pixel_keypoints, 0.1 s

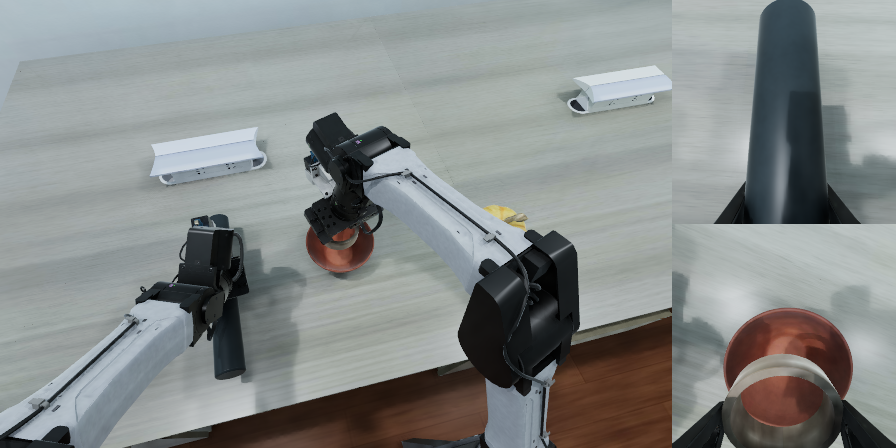R 5 1 660, -15 35 92, 84 -45 31, 79. L -222 97 678, -19 -4 98, 96 -22 18, 45. Camera 701, 0 -52 -86

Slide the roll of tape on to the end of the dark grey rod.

R534457440493505445519487441 L366597456393566457383566473
